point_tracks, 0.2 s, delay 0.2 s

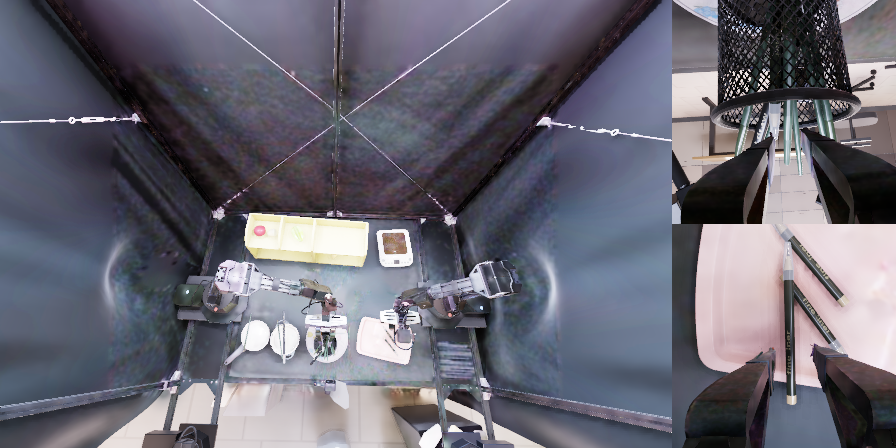R 247 435 1125, -3 76 65, -100 -4 0, 22. L -40 455 1031, -2 95 32, 100 2 1, 16. Camera 1248, 2 -44 -90
0: (401.3, 313.3, 1.048)
1: (400.9, 329.5, 1.125)
2: (390.9, 329.1, 1.125)
10: (325.8, 317.7, 0.993)
11: (330.2, 344.2, 1.032)
12: (320.6, 344.1, 1.031)

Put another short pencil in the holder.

0: (401.3, 313.3, 1.048)
1: (401.1, 329.6, 1.125)
2: (390.8, 329.1, 1.125)
10: (325.5, 317.5, 0.989)
11: (330.0, 344.2, 1.028)
12: (320.6, 344.1, 1.028)
